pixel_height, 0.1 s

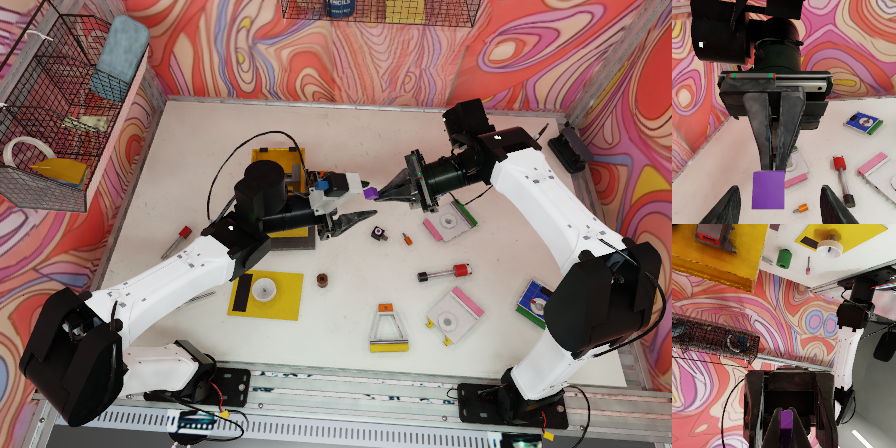R 76 601 384, -92 38 -12, 23 25 -94, 4. L 50 582 367, 96 13 27, 23 24 -94, 50. Camera 853, 0 88 48, 100 0 0

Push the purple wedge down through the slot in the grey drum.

R380198250499500500496 L368194279501499498501
